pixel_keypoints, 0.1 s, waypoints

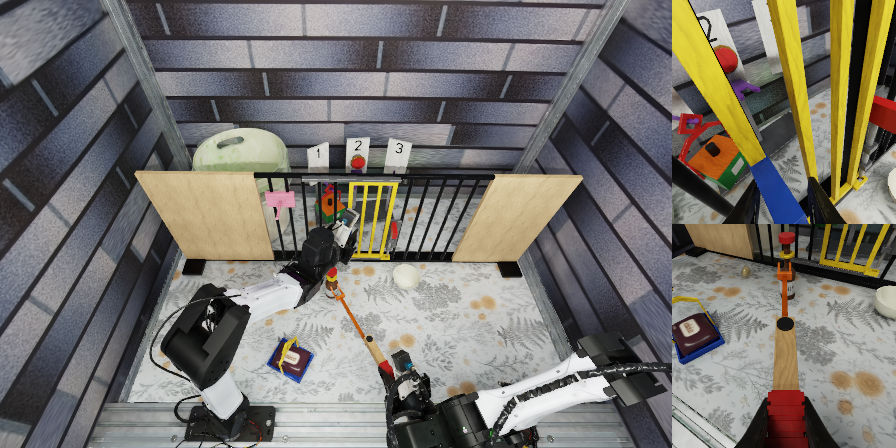R 114 329 732, -43 -30 85, 89 -32 33, 23. L 37 13 877, 48 -52 71, 83 54 -17, 34. Camera 886, 1 -64 -77

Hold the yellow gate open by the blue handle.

R572776510539715518547710506 L489548496517515498503501495
